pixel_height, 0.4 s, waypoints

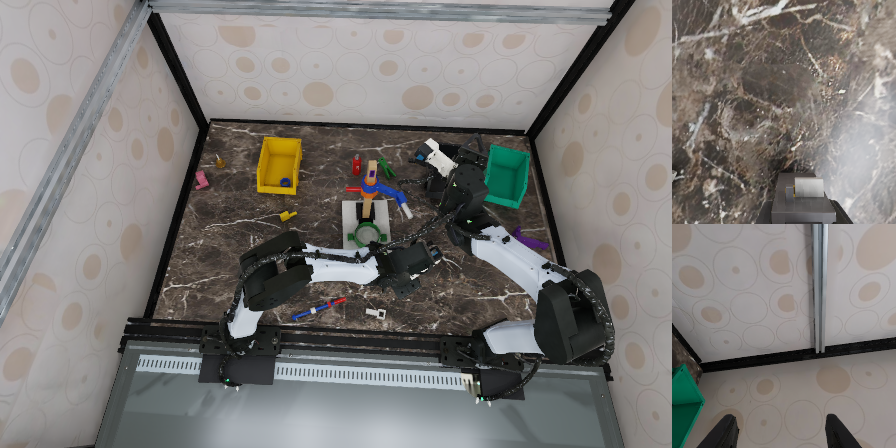R 312 670 560, 36 0 93, 14 -99 -5, 51. L 189 926 322, 42 88 21, 44 0 -90, 28. Camera 978, 0 89 47, 100 0 0

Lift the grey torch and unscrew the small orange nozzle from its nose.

R466149304497497506501 L411269117495502501472
